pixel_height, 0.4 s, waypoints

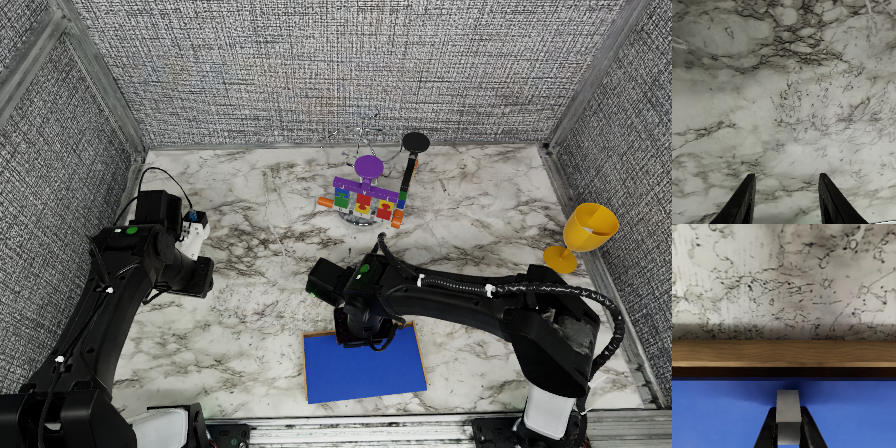R 47 788 268, -1 100 -1, 99 1 11, 14. L -263 702 346, 4 97 25, 99 0 -15, 43. Camera 844, 0 82 57, 100 0 0

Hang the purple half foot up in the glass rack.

R360332054500500500486 L197283142500500500501
